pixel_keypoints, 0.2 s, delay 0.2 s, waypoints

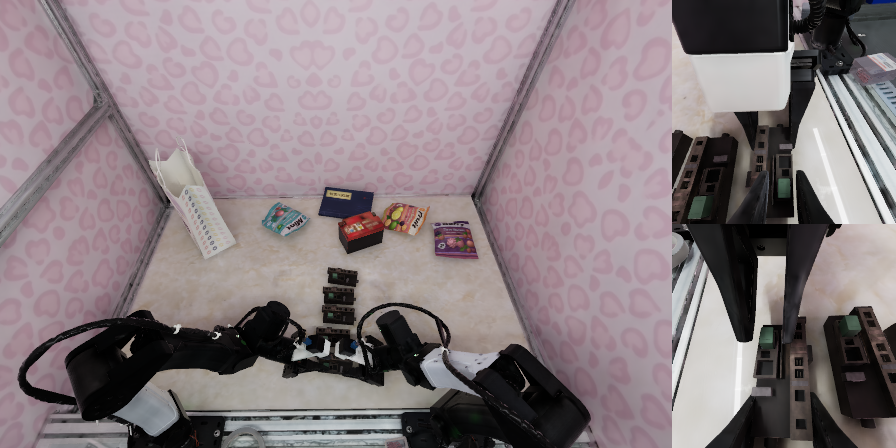R 29 355 829, -77 36 52, 8 -76 64, 41. L -28 337 800, 86 40 31, -13 76 -64, 24. Camera 880, -1 -65 -76

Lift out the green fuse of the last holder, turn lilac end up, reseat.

R556708505518727526518715495 L444686503487718507489695501
